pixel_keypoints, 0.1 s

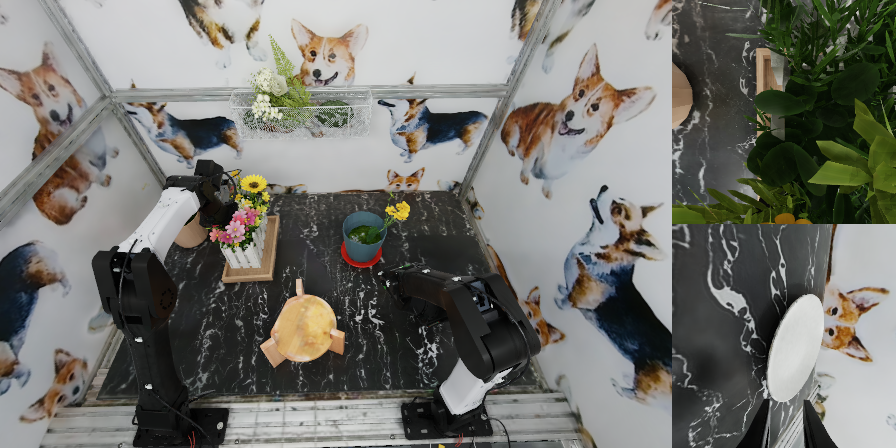R 315 248 755, 80 37 47, 60 -53 -61, 23. L -328 0 857, 1 33 94, 100 -5 1, 6. Camera 794, 0 -64 -77

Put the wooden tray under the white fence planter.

R586620500607640503623631497 L380483521399504518393504518
